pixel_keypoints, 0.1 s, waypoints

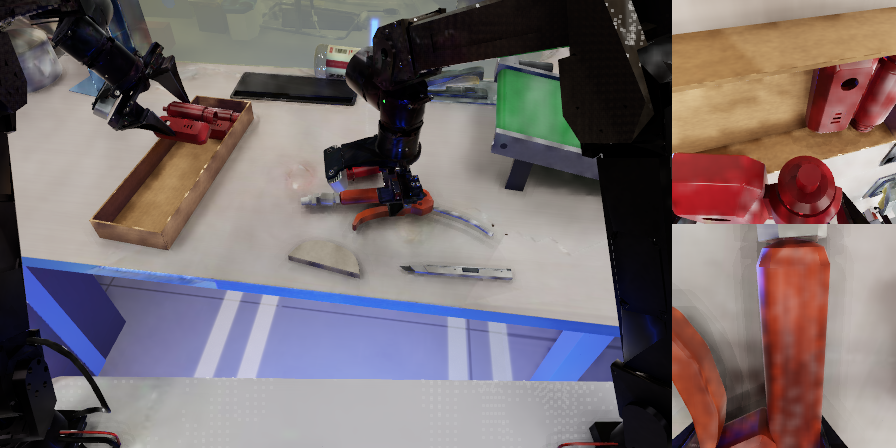R 88 -40 681, 2 65 76, -9 -76 65, 53. L -264 -177 738, 52 48 71, 22 -87 43, 68. Camera 491, -2 -69 -73

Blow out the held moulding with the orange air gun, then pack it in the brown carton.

R565373502560481516557458479 L278262498346326487335359510
